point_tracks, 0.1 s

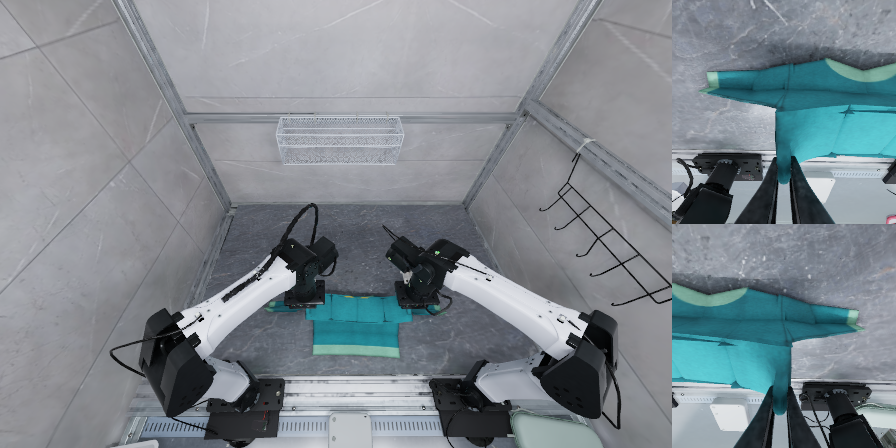R 204 229 649, 0 65 76, 100 -2 2, 11. L -79 228 649, -1 65 76, 100 -1 2, 11. Camera 799, 0 -64 -77
0: (420.4, 286.3, 0.558)
1: (403.0, 305.2, 0.649)
2: (414.0, 304.9, 0.650)
10: (303.7, 286.0, 0.558)
11: (313.5, 304.9, 0.649)
12: (302.4, 305.2, 0.649)

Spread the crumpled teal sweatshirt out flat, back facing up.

0: (420.4, 286.3, 0.558)
1: (405.0, 305.2, 0.649)
2: (412.0, 304.9, 0.650)
10: (303.7, 286.0, 0.558)
11: (311.5, 305.0, 0.649)
12: (304.4, 305.1, 0.649)
